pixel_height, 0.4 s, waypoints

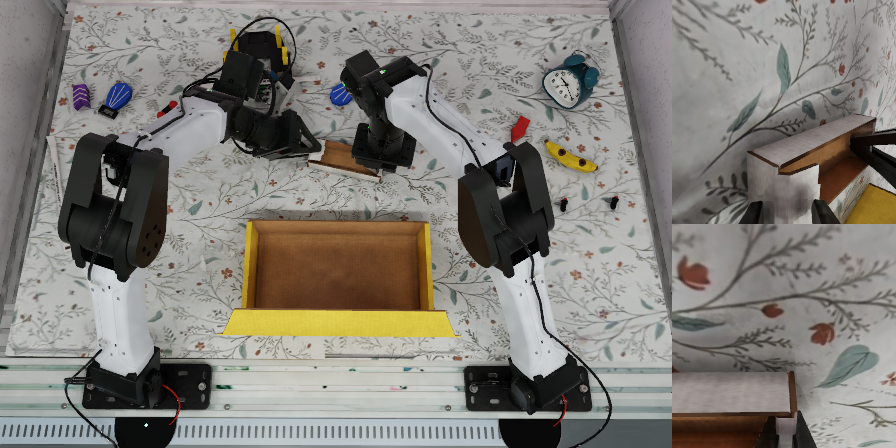R 90 850 386, 2 100 -8, 97 -4 -23, 8. L -41 834 421, 72 69 6, 69 -71 -14, 25. Camera 867, 1 95 31, 100 -1 0

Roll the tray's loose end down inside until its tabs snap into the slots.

R380169016502499502493 L310148033510496516497
